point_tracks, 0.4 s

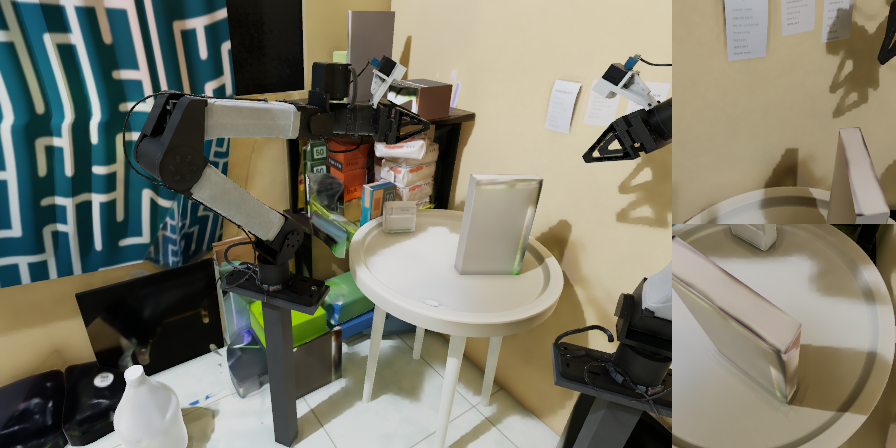R 448 -121 674, -48 33 82, 78 -27 56, 61. L 162 -201 781, 99 2 12, 10 45 -89, 70. Camera 987, 1 -88 -47
0: (683.0, 113.3, 0.576)
1: (589.1, 156.7, 0.651)
2: (608.4, 148.9, 0.697)
10: (358.3, 119.0, 0.767)
11: (425.1, 127.4, 0.741)
12: (412.1, 117.3, 0.821)

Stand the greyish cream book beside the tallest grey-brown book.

0: (683.0, 113.4, 0.576)
1: (589.1, 156.8, 0.651)
2: (608.4, 148.9, 0.697)
10: (380.3, 172.2, 0.762)
11: (448.7, 183.5, 0.731)
12: (434.0, 166.2, 0.815)
